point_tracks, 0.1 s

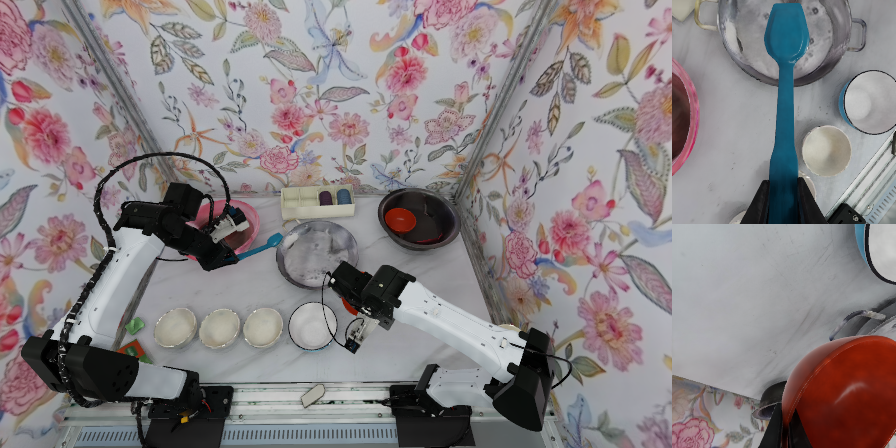R 101 208 732, 14 30 94, -83 -49 28, 6. L -263 85 733, 40 39 83, 64 53 -56, 19. Camera 872, 0 -64 -77
0: (375.4, 304.6, 0.619)
1: (380.5, 309.1, 0.729)
2: (371.7, 303.3, 0.736)
10: (193.8, 241.4, 0.633)
11: (235.5, 262.2, 0.722)
12: (228.7, 253.1, 0.744)

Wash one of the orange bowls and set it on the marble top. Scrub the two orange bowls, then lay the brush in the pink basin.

0: (386.0, 316.6, 0.638)
1: (376.9, 325.6, 0.744)
2: (370.8, 320.2, 0.748)
10: (193.8, 241.3, 0.633)
11: (233.8, 259.8, 0.727)
12: (230.3, 255.1, 0.738)
